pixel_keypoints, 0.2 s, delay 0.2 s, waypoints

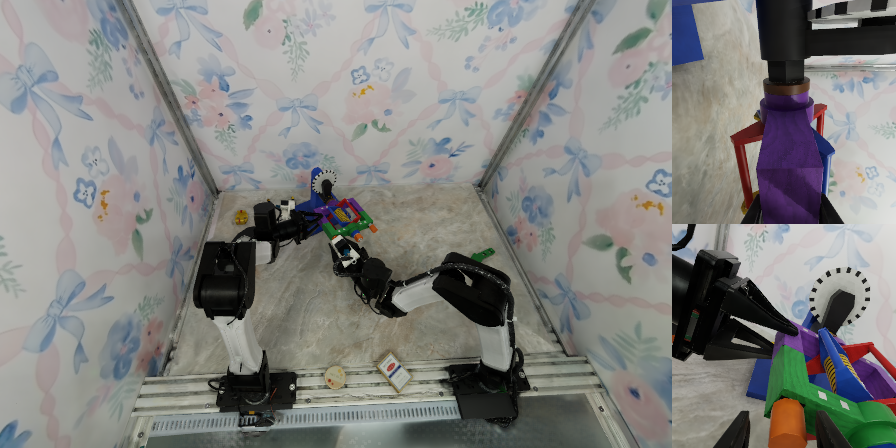R 4 57 847, -52 -67 53, 81 -58 7, 38. L -57 -13 899, 84 -29 46, 16 -68 -72, 28. Camera 859, 1 -62 -78

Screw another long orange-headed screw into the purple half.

R525573497493538496511519497 L448511501483488504482500496
